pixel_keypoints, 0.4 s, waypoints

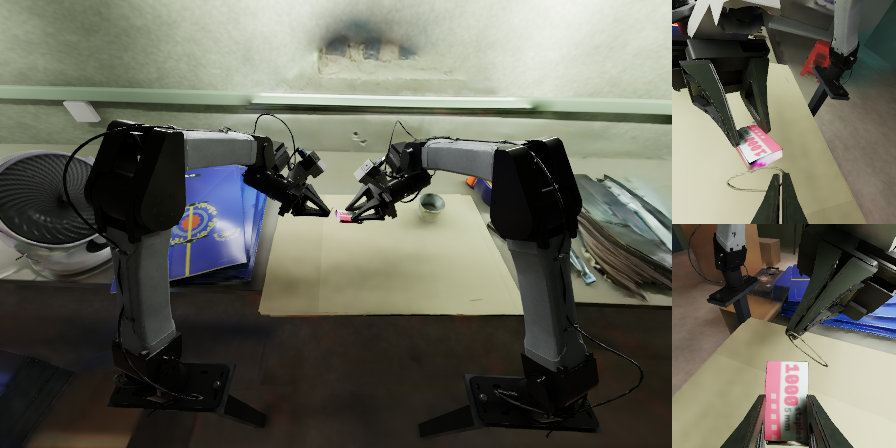R 40 -26 622, -88 48 3, -35 -69 63, 31. L -26 -27 598, 88 47 3, -24 51 -83, 4. Camera 582, 0 -67 -75

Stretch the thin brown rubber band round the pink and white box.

R561448500520493505514476495 L446447504490487511492481499
